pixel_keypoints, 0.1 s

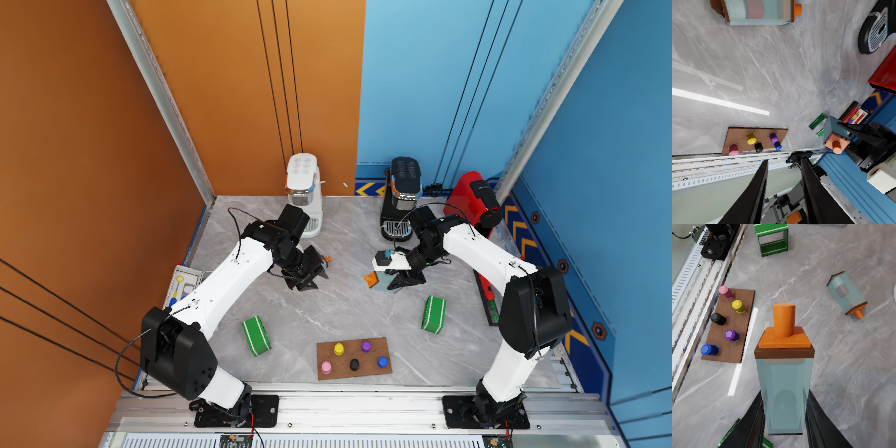R 148 159 832, -60 61 52, -20 -74 64, 36. L -42 147 778, 49 51 71, 75 -65 -5, 34. Camera 877, 0 -64 -76

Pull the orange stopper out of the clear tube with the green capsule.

R587549500553589506551580478 L470550470505565472493585474
